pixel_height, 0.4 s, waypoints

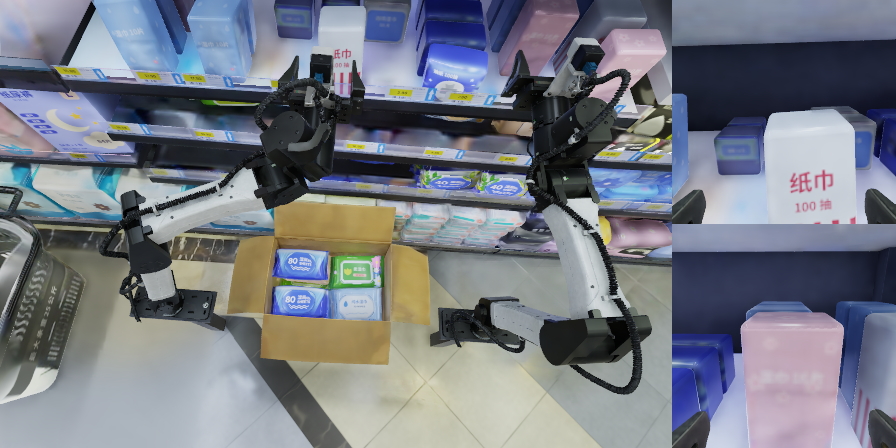R 388 473 530, 7 -18 98, 100 0 -7, 93. L -12 460 492, 8 -19 98, 100 3 -8, 93. Camera 966, 1 92 39, 100 -2 0

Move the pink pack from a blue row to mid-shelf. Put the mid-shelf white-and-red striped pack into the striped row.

R546059493500500500501 L338072498498499499501
